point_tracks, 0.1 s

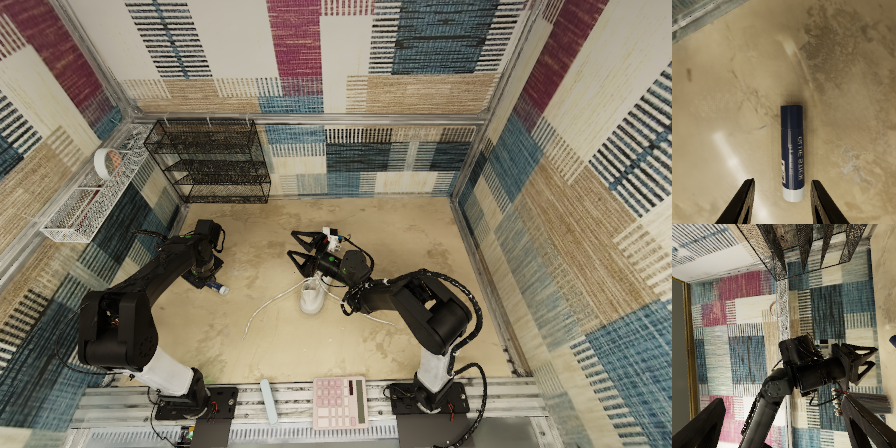R -116 58 780, -88 -46 13, -24 66 71, 85. L -413 165 885, -36 44 82, 49 -67 57, 41. Camera 884, -1 -63 -78
0: (332.0, 265.9, 0.764)
1: (296.4, 232.9, 0.743)
2: (291.4, 256.1, 0.818)
10: (202.5, 264.5, 0.787)
11: (210.9, 269.6, 0.903)
12: (196.2, 284.7, 0.868)

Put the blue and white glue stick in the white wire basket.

10: (201.3, 266.4, 0.788)
11: (209.9, 271.6, 0.904)
12: (195.6, 287.5, 0.868)
